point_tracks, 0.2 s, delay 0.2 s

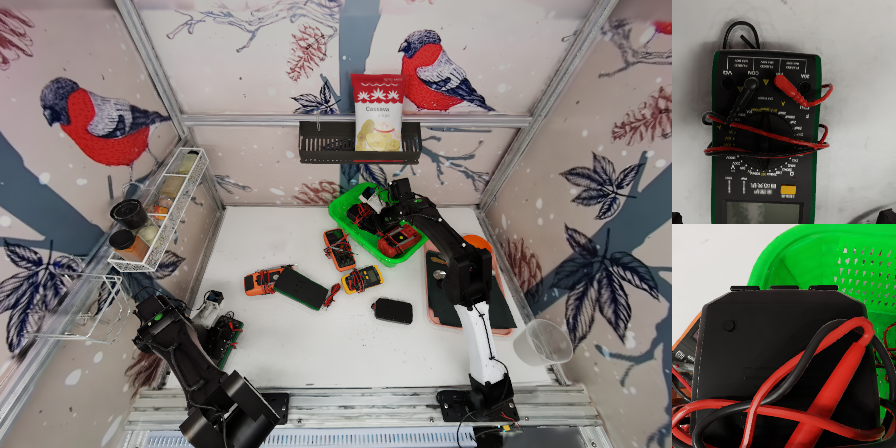R 112 -11 991, -63 18 76, 57 -55 61, 67. L -337 313 741, 3 43 90, 97 22 -14, 88. Camera 887, 1 -64 -77
0: (392.6, 214.0, 0.901)
1: (360.6, 227.6, 0.965)
2: (372.5, 214.5, 1.018)
10: (189.0, 336.7, 0.633)
11: (230.2, 344.6, 0.734)
12: (194.2, 333.6, 0.749)

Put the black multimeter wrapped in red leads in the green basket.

0: (393.0, 209.0, 0.899)
1: (363.6, 216.4, 0.980)
2: (370.6, 209.6, 1.005)
10: (181.0, 346.6, 0.648)
11: (222.9, 356.3, 0.742)
12: (188.9, 344.0, 0.763)
